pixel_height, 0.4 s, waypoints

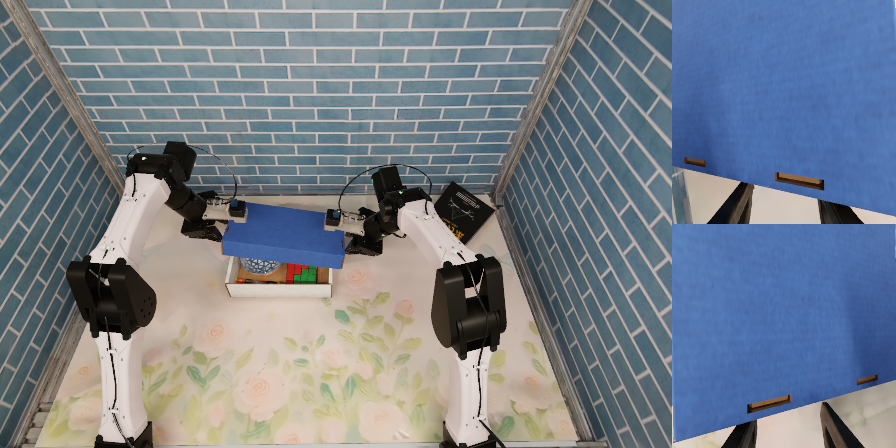R 36 762 573, -55 81 20, 8 -19 98, 43. L -268 726 584, 38 92 14, -6 18 -98, 46. Camera 895, 0 77 64, 100 0 0

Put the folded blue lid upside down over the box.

R337254111501491506498 L228241143499501492500
